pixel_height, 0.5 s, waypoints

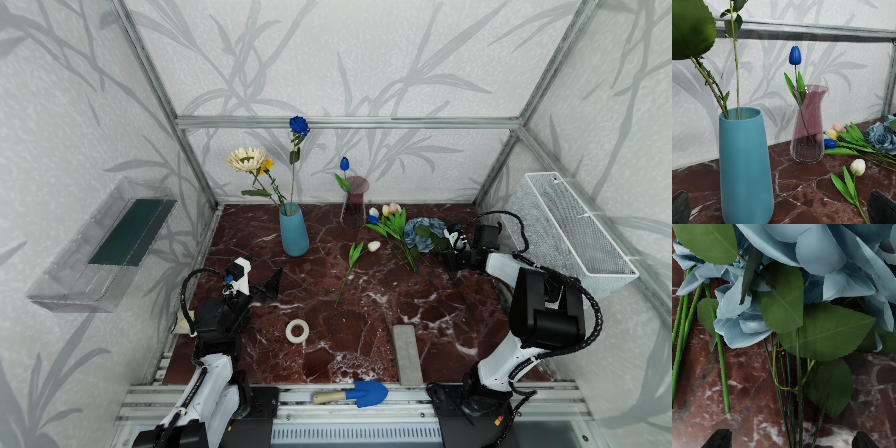R 394 812 526, -18 80 57, 95 -1 31, 60. L -190 641 392, 45 -11 89, 89 0 -45, 95. Camera 882, 0 77 64, 100 0 0

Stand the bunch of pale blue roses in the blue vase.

R442257023500503499501 L265264240500500500500
